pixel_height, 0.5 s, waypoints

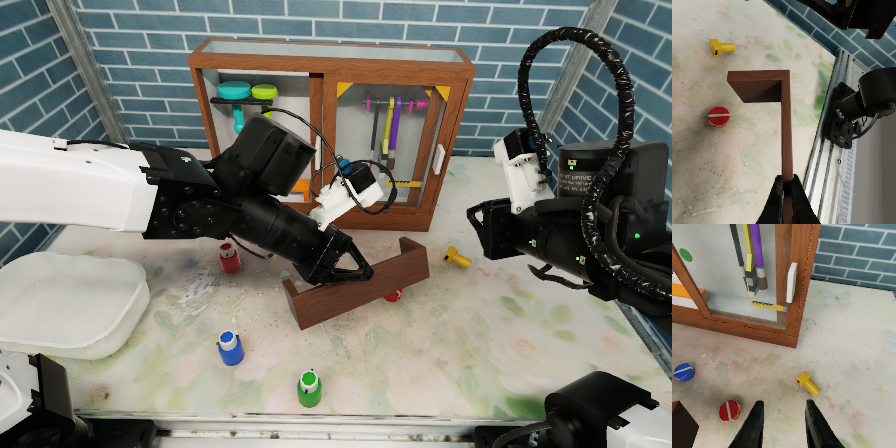R 219 312 369, -18 47 86, 97 -3 22, 29. L 45 347 287, 80 60 2, 35 -44 -82, 8. Camera 522, 2 68 74, 100 -3 0

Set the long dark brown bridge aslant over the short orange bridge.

R457212216528487477501 L322226220463483477492
